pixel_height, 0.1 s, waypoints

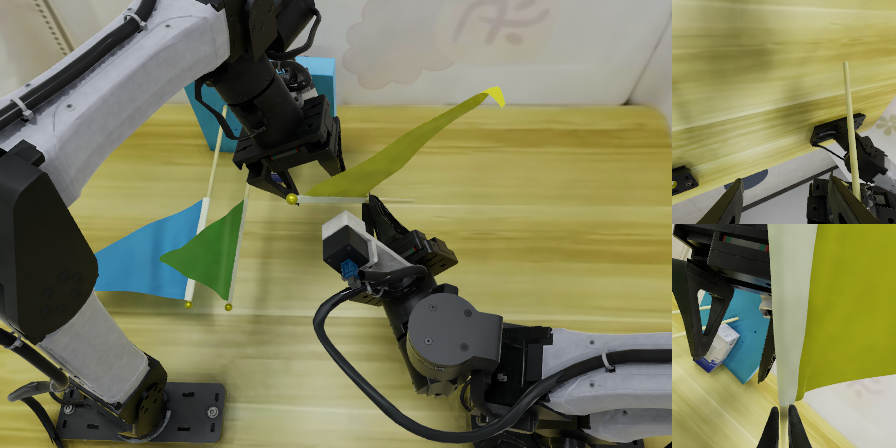R 32 521 272, -31 4 95, 77 -58 28, 5. L -29 535 307, 42 87 -27, 91 -42 6, 56. Camera 720, -1 90 44, 100 2 0

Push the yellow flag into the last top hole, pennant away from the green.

R346226193505487497495 L319184186500500501501
